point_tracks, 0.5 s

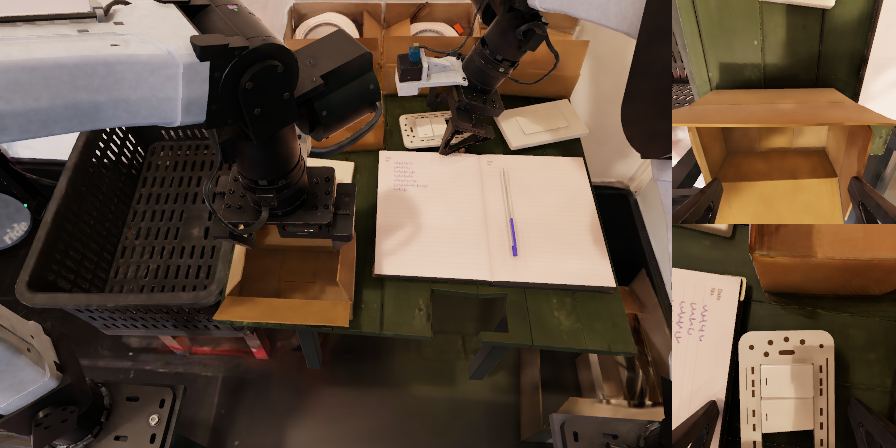R 157 -150 708, -37 52 77, -7 -84 54, 95. L -46 17 521, 8 52 85, 99 2 -10, 94. Camera 552, -4 -54 -84
0: (490.8, 61.0, 0.616)
1: (448.4, 153.1, 0.677)
2: (433.7, 97.3, 0.739)
10: (273.2, 172.0, 0.419)
11: (345.4, 240.4, 0.515)
12: (243.6, 238.0, 0.526)

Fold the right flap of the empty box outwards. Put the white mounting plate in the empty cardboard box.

0: (490.7, 61.4, 0.616)
1: (448.3, 153.5, 0.677)
2: (433.6, 97.8, 0.739)
10: (315.5, 180.9, 0.426)
11: (375.2, 250.2, 0.522)
12: (272.8, 245.2, 0.531)
